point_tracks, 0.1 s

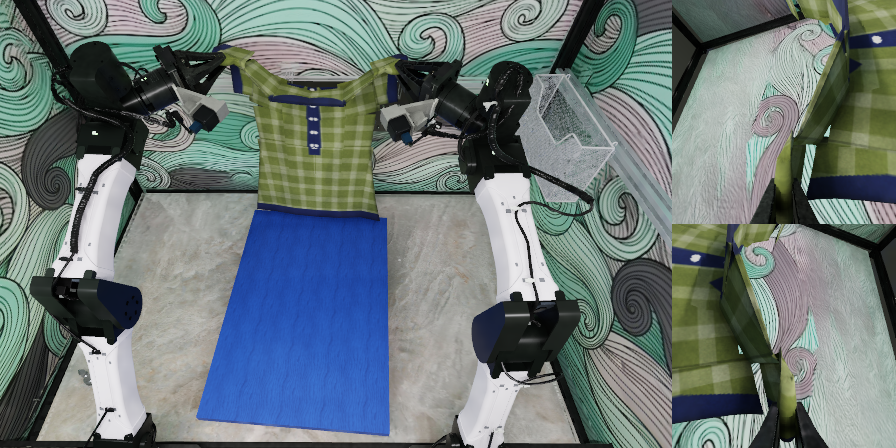R 111 -262 652, -73 -62 28, -3 -37 -93, 11. L -200 -280 660, 83 -51 22, 0 40 92, 11. Camera 885, 1 -64 -77
0: (459.8, 107.5, 0.619)
1: (400.6, 76.1, 0.666)
2: (402.9, 62.3, 0.637)
10: (154.2, 91.6, 0.634)
11: (222.0, 68.1, 0.675)
12: (216.9, 53.7, 0.646)

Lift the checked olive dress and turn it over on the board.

0: (459.9, 107.3, 0.619)
1: (401.1, 73.6, 0.661)
2: (402.6, 64.8, 0.643)
10: (155.0, 92.2, 0.636)
11: (221.6, 66.6, 0.673)
12: (218.4, 57.4, 0.655)
